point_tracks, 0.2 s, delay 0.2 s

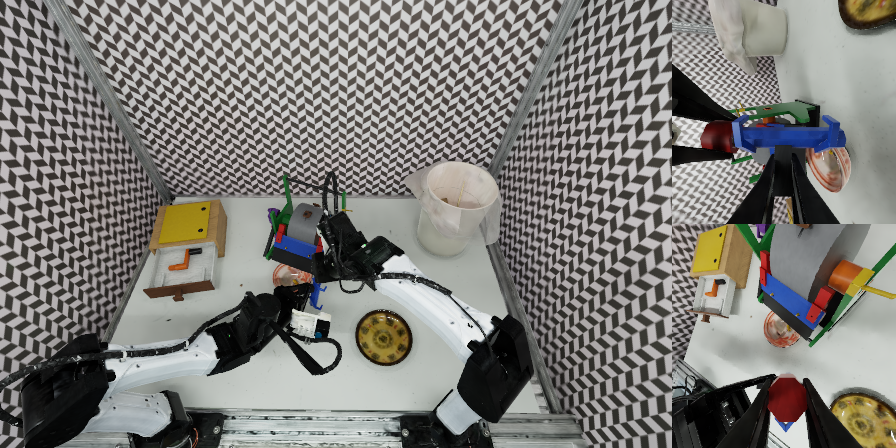R -36 107 786, -43 21 88, 89 -7 45, 31. L -74 162 808, 51 -40 76, -17 82 54, 16. Camera 887, -1 -63 -78
0: (343.4, 263.7, 0.681)
1: (311.2, 270.1, 0.775)
2: (330.5, 267.4, 0.798)
10: (274.1, 319.5, 0.717)
11: (305.0, 294.6, 0.818)
12: (306.8, 284.2, 0.799)

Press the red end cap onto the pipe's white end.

0: (343.5, 263.3, 0.680)
1: (317.2, 268.1, 0.781)
2: (324.8, 267.0, 0.790)
10: (274.3, 321.1, 0.720)
11: (304.9, 294.6, 0.819)
12: (306.1, 288.8, 0.808)
